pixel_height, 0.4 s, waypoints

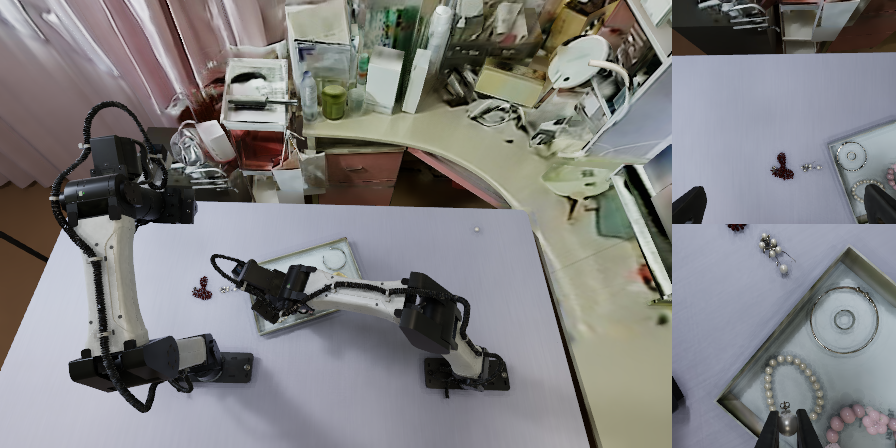R -158 875 259, -38 91 18, 51 4 86, 11. L -338 654 392, -1 88 47, 100 2 -2, 94. Camera 967, 1 88 48, 100 -1 0

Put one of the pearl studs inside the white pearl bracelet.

R271308037500503492489 L171207313500500500501
